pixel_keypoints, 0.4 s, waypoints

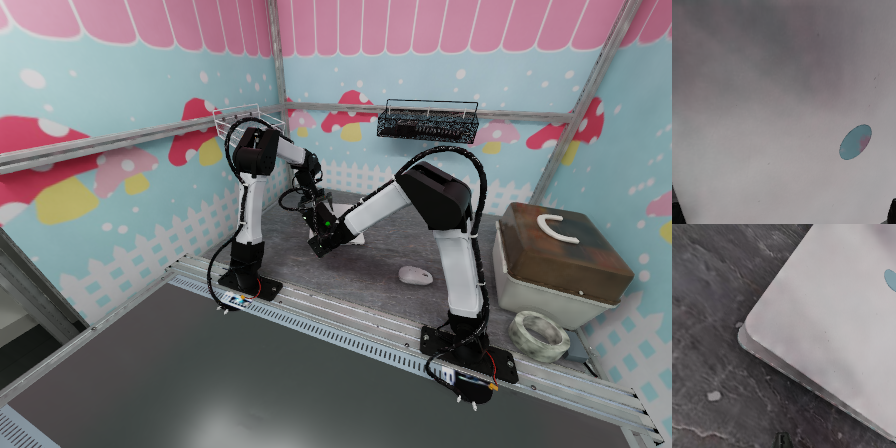R -46 63 821, -19 13 97, 80 -55 23, 0. L -64 -44 988, 36 81 47, 93 -34 -12, 100. Camera 554, 0 -84 -54

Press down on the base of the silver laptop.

R492524500484530500489525500 L470422460502442443480467475
